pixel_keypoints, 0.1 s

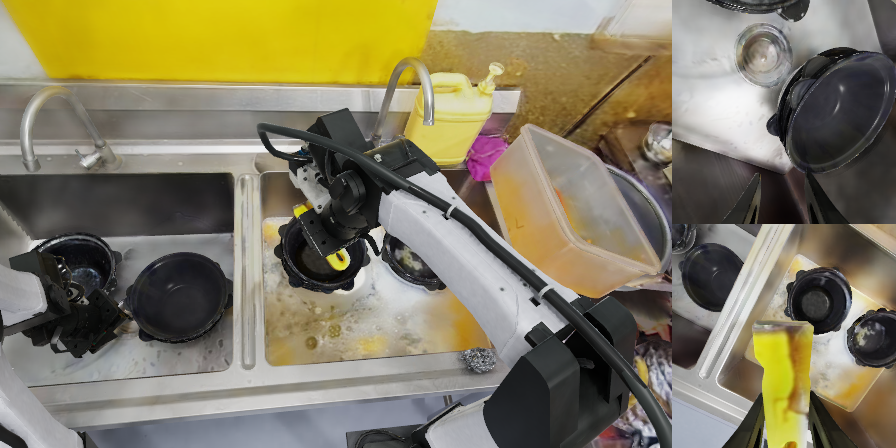R -18 20 667, -27 28 92, 81 -46 38, 32. L -403 190 812, 15 28 95, 64 -76 12, 34. Camera 1000, 12 -52 -84

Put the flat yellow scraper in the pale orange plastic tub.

R573477451535507476547502455 L241647498298633498277671498
